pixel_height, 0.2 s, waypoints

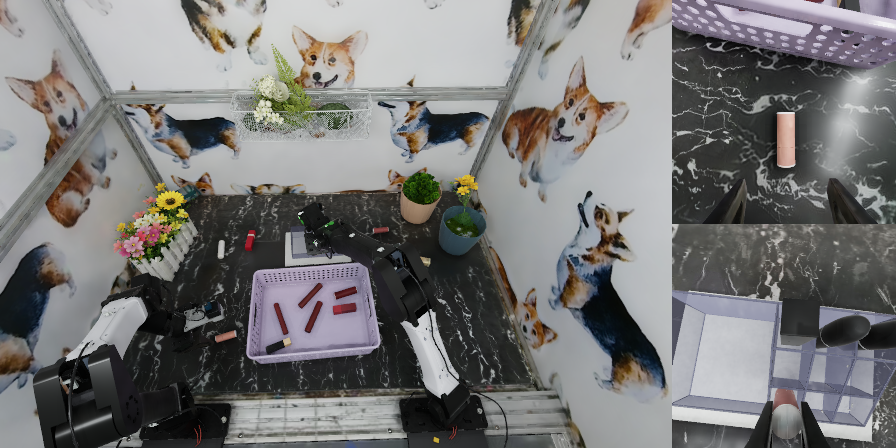R -45 826 603, -11 84 53, 98 0 21, 19. L -334 820 312, 47 87 15, 31 0 -95, 57. Camera 889, 0 77 64, 100 0 0

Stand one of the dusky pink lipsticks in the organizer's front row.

R321244059500500500487 L208332069500500500499
